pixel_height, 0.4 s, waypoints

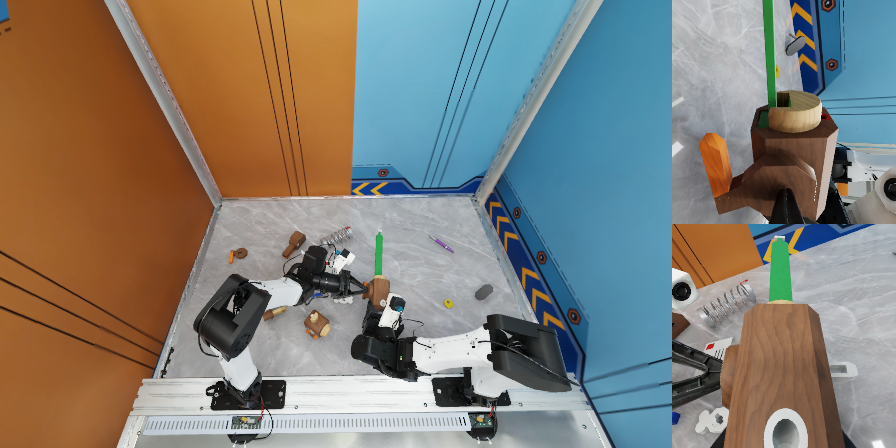R 115 804 328, -3 33 94, 95 32 -8, 53. L 73 784 372, 95 30 -6, 28 -94 -20, 0. Camera 892, -1 78 63, 100 2 0

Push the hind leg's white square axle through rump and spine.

R379307086500500498459 L365289100499497502500
